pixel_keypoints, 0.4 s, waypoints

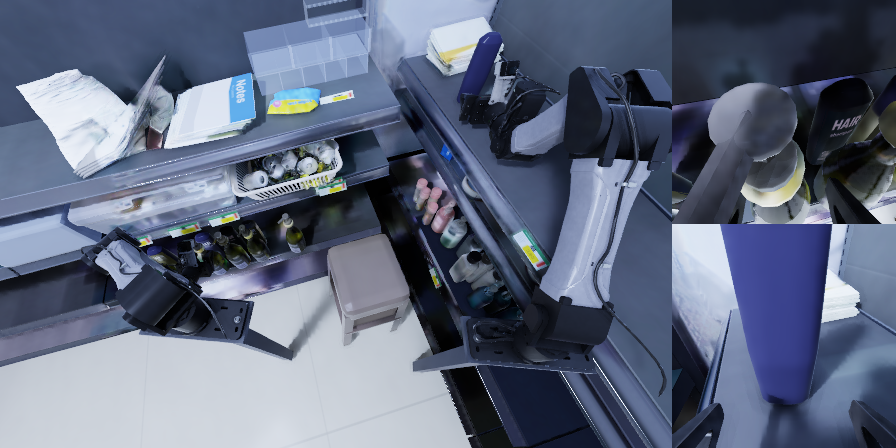R 395 -350 748, -5 -76 64, 100 -6 1, 91. L -487 111 1003, -3 -56 83, 100 -8 -2, 57. Camera 1078, -5 -50 -87

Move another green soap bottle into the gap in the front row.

R669336457625304460670299460 L355574507375540508358542507
